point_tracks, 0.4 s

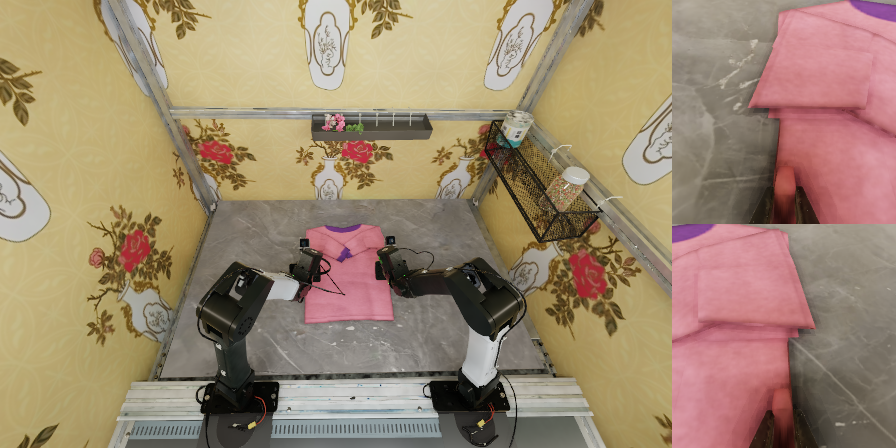R 182 142 1003, -1 -14 99, 100 -4 1, 12. L -106 151 996, -4 -13 99, 100 -3 4, 12. Camera 877, 0 -64 -77
0: (393.1, 273.6, 0.884)
1: (381.6, 263.1, 1.003)
2: (390.3, 262.8, 1.003)
10: (304.3, 276.3, 0.877)
11: (311.2, 265.5, 0.997)
12: (302.4, 265.8, 0.995)

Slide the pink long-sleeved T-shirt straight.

0: (397.1, 291.9, 0.839)
1: (386.6, 278.1, 0.957)
2: (392.4, 278.0, 0.957)
10: (304.9, 293.5, 0.835)
11: (310.2, 279.6, 0.954)
12: (304.4, 279.8, 0.953)
